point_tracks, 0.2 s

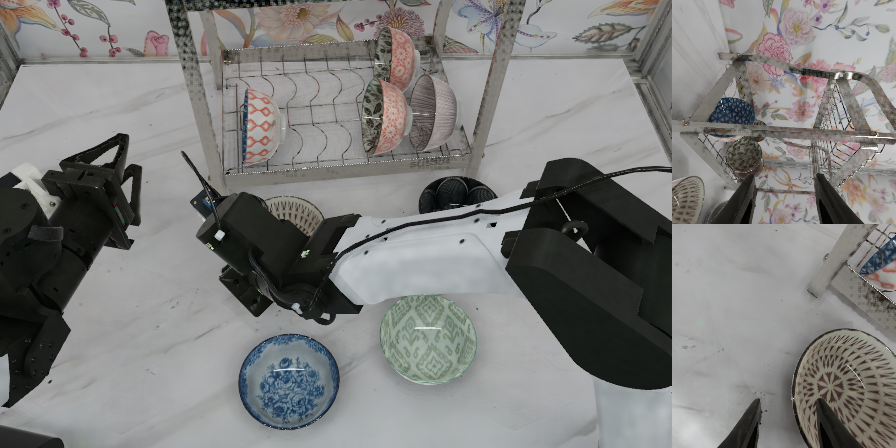R -105 45 752, -35 -6 93, 70 -68 22, 40. L -235 -74 660, 24 -75 61, -4 -64 -77, 44. Camera 708, 0 -58 -81
0: (277.6, 271.8, 0.640)
1: (235.9, 275.8, 0.745)
2: (270.5, 242.9, 0.758)
10: (71.3, 240.7, 0.586)
11: (116.9, 136.5, 0.635)
12: (134.8, 178.0, 0.684)

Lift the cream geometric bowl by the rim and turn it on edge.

0: (274.5, 265.2, 0.650)
1: (230.8, 269.2, 0.753)
2: (264.9, 236.9, 0.768)
10: (71.4, 240.8, 0.586)
11: (117.0, 136.8, 0.635)
12: (134.8, 178.2, 0.684)
